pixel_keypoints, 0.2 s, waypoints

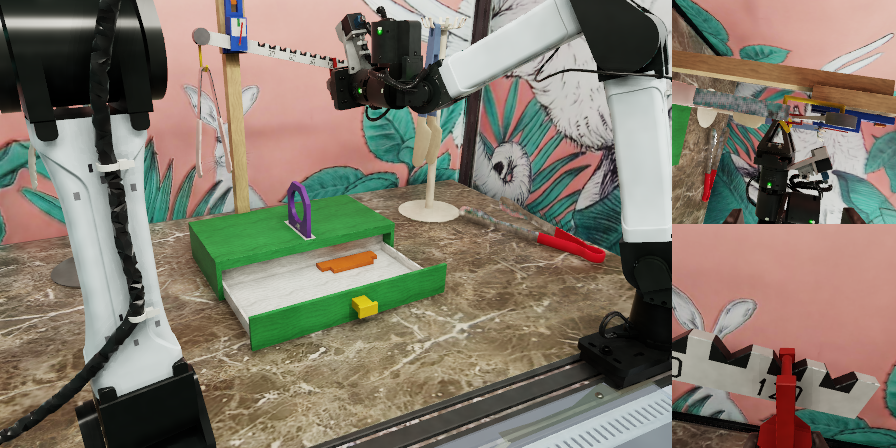R 2 -258 898, -49 -29 82, 87 -28 42, 22. L -252 -231 680, 49 -15 86, 1 -98 -18, 48. Camera 410, 0 -92 -38

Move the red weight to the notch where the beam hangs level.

R540272484498266489508263479 L238231500318217501321288500
